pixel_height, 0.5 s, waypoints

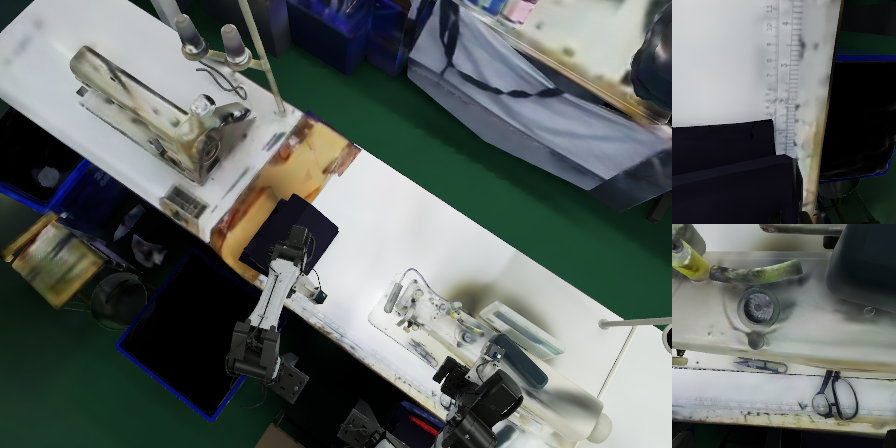R 301 1088 -74, 22 90 39, 86 2 -52, 94. L -132 1307 146, -13 98 -17, -51 -21 -83, 9. Camera 1389, 0 97 24, 100 0 0

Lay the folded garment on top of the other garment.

R467372301500500500501 L290288062498499500491
